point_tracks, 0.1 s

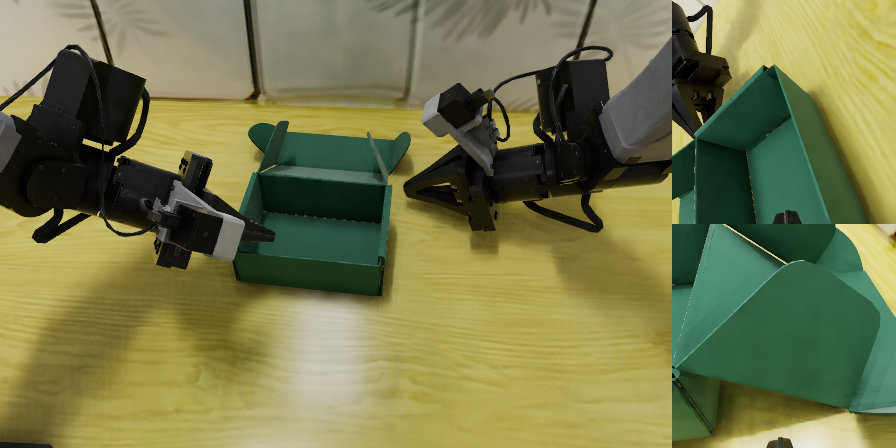R 90 -41 688, -89 10 45, 25 -73 64, 0. L -72 9 584, 89 29 36, -33 94 5, 0. Camera 514, 0 -67 -75
0: (525.0, 173.2, 0.634)
1: (414.4, 194.2, 0.682)
2: (417.2, 182.0, 0.695)
10: (135.1, 194.7, 0.541)
11: (257.9, 242.8, 0.585)
12: (264.6, 223.1, 0.584)

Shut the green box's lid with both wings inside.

0: (502.8, 178.4, 0.641)
1: (394.8, 205.6, 0.684)
2: (396.7, 193.4, 0.697)
10: (133.4, 194.9, 0.541)
11: (256.2, 240.9, 0.588)
12: (262.7, 221.3, 0.586)
